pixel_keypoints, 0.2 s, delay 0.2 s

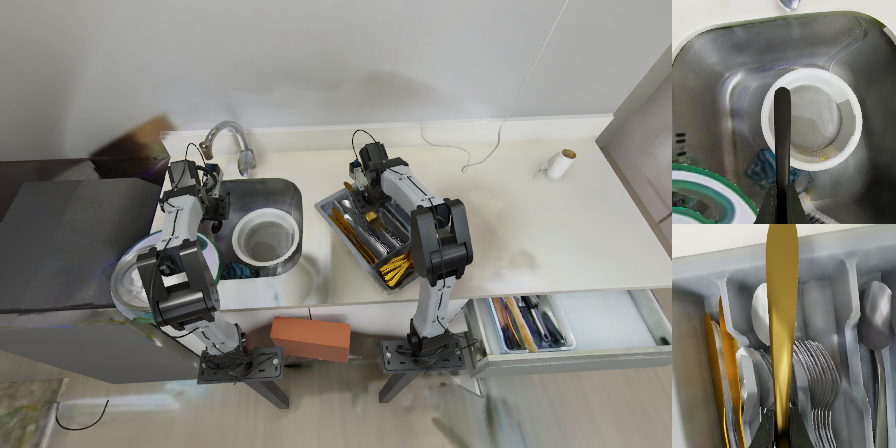R 82 -51 1031, -18 29 94, 89 -36 28, 11. L -324 -42 982, 6 2 100, 100 5 -6, 7. Camera 1122, 0 -55 -84

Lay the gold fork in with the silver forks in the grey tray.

R552443485533468485539464484 L369475492390478493384478493
